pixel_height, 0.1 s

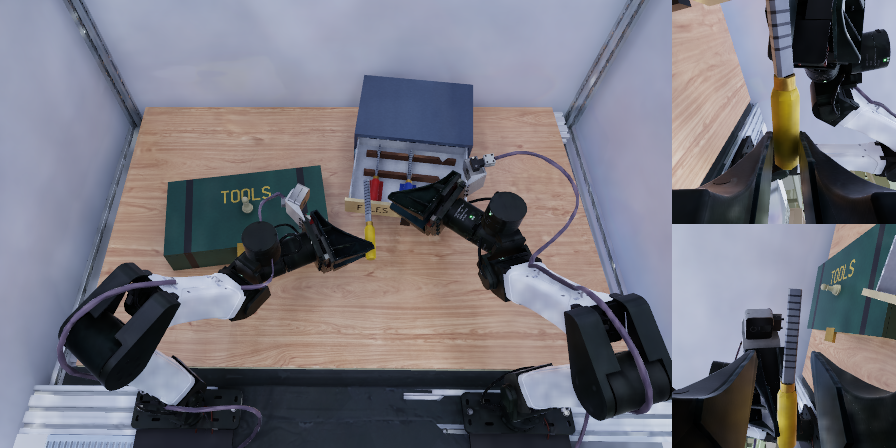R 105 740 499, -77 1 64, 18 96 20, 41. L 40 768 421, 91 0 41, 9 -98 -19, 18. Camera 974, -1 85 52, 100 1 0

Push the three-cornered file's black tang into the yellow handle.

R399201234500500500499 L364246207501501500482
